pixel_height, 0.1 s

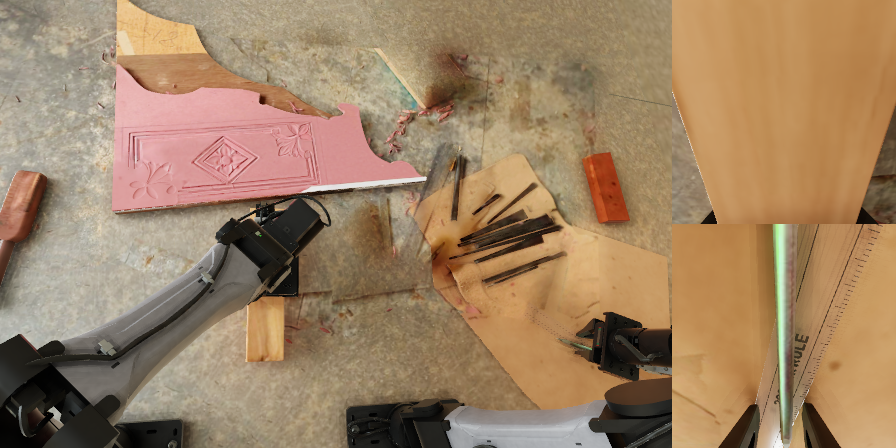R 577 694 -15, -1 100 1, -32 0 -95, 32. L -30 675 94, 2 100 2, 100 -2 4, 61. Camera 712, 13 95 29, 99 -14 0

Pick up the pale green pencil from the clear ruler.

R584345018500500500495 L267281037500500500489
